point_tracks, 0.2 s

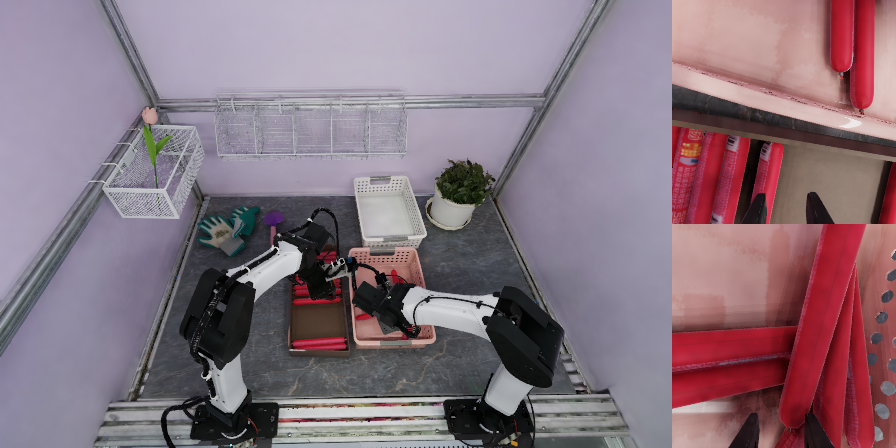R 182 257 876, 29 25 92, 89 -43 -16, 28. L -14 197 882, 41 60 69, 27 64 -72, 25. Camera 870, 0 -64 -77
0: (395.4, 316.1, 0.765)
1: (392.4, 318.1, 0.880)
2: (408.1, 311.6, 0.872)
10: (311.6, 272.6, 0.799)
11: (333.1, 299.7, 0.866)
12: (329.1, 287.0, 0.898)

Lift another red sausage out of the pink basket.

0: (395.9, 315.7, 0.765)
1: (395.9, 315.2, 0.880)
2: (405.7, 311.5, 0.874)
10: (311.0, 271.6, 0.775)
11: (338.3, 297.7, 0.837)
12: (332.1, 286.3, 0.871)
